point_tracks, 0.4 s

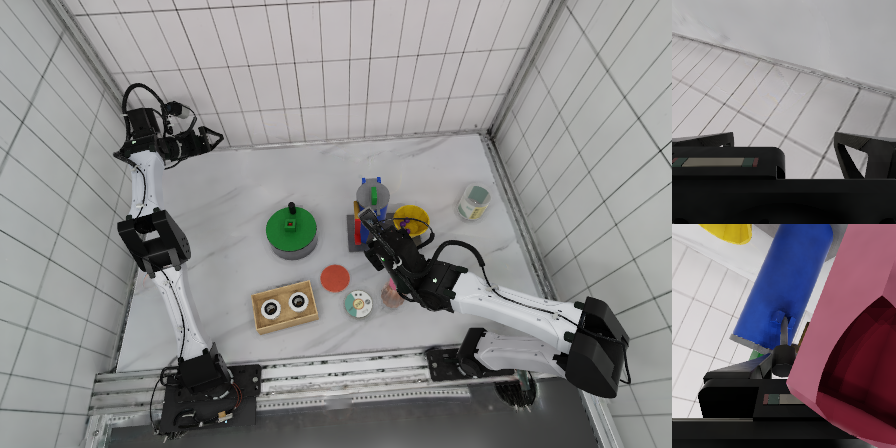R 98 11 840, -24 -53 81, -82 56 13, 23. L -365 -238 1023, 53 -32 78, -81 8 58, 95. Camera 933, -2 -50 -86
0: (396.8, 260.2, 0.743)
1: (385.2, 223.7, 0.837)
2: (369.9, 234.0, 0.843)
10: (171.9, 147.7, 0.929)
11: (197.6, 145.4, 1.057)
12: (221.6, 136.9, 0.990)

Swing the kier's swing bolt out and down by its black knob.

0: (397.7, 263.4, 0.745)
1: (384.6, 224.9, 0.835)
2: (370.8, 233.9, 0.840)
10: (171.8, 147.7, 0.929)
11: (197.6, 145.4, 1.057)
12: (221.6, 136.8, 0.989)
